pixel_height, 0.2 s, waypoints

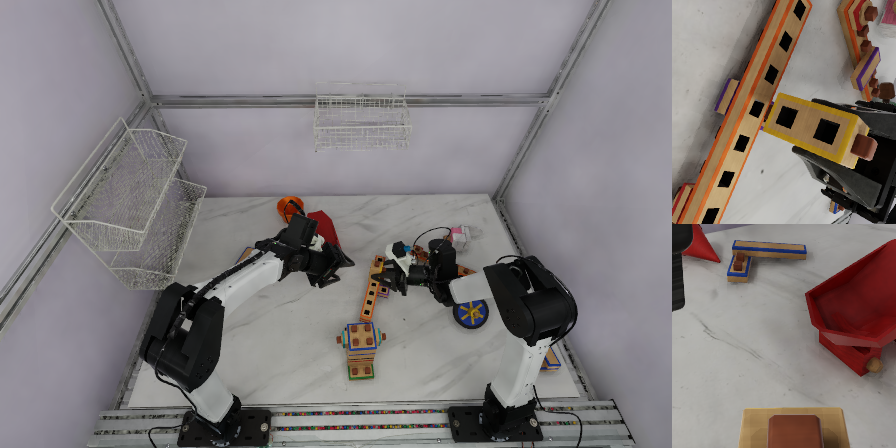R 117 784 489, -93 26 25, 28 8 96, 31. L 24 730 460, 70 68 21, 61 -73 30, 55. Camera 878, 0 76 65, 100 0 0

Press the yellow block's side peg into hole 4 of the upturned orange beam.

R376275084500501500469 L344270148500500500501
